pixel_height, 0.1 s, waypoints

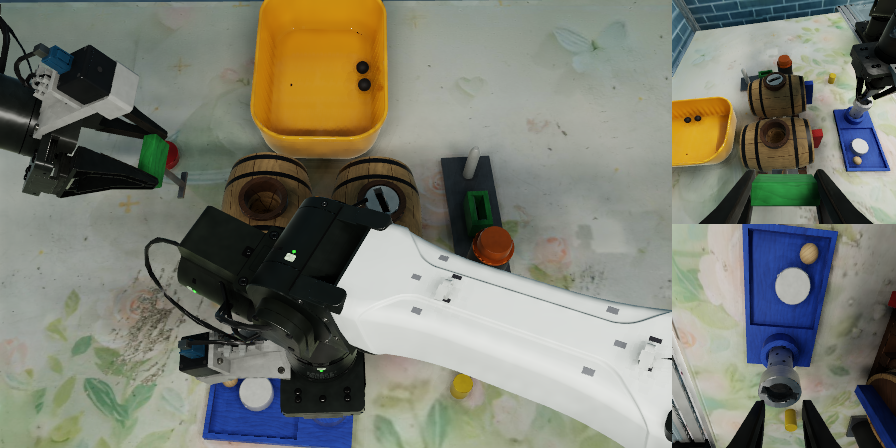R -13 625 170, 0 100 0, -3 0 100, 28. L -165 509 332, 85 53 -2, -7 8 -99, 44. Camera 730, 0 89 46, 100 0 0

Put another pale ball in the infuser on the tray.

R293363121507533505501 L148157221499500500456
